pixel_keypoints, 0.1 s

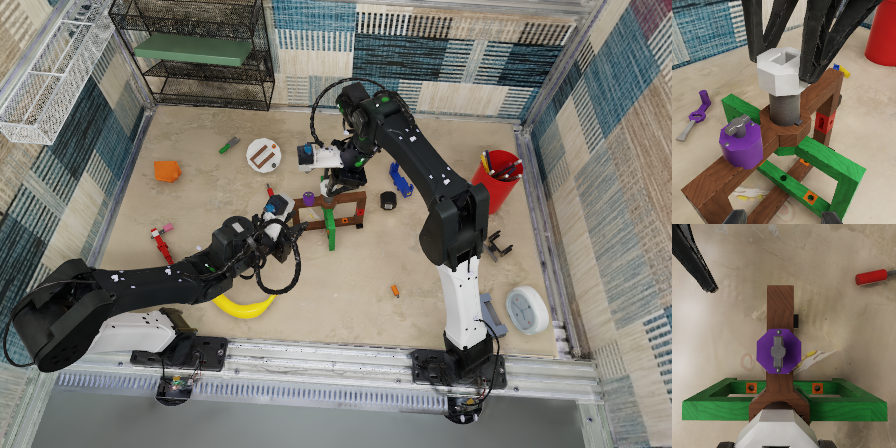R -14 -88 918, -49 50 71, -15 -86 49, 36. L -86 -7 910, 66 -46 60, 72 60 -33, 34. Camera 946, 2 -49 -87

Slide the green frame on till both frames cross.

R522394505495449515493438495 L419535500471507499452483501
